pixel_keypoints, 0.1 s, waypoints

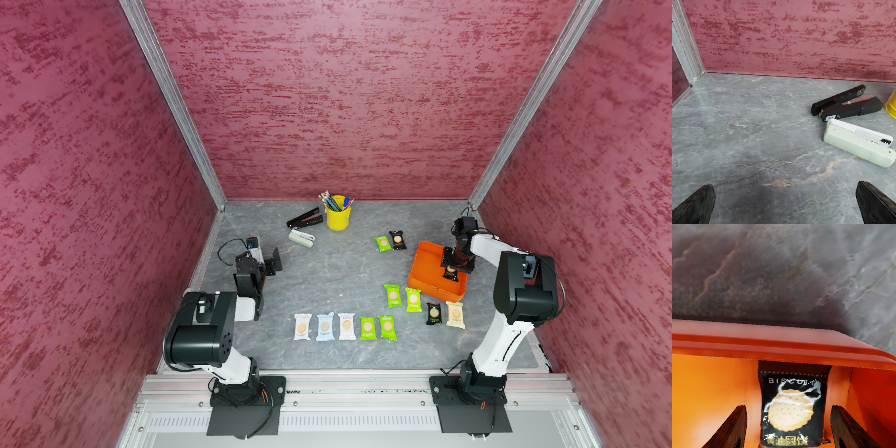R 427 156 997, 12 45 89, 94 23 -25, 54. L -252 95 932, -6 -55 83, 100 -8 1, 92. Camera 893, 1 -64 -77

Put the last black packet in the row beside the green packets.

R624549513603561512627571508 L421579500444539500409543500
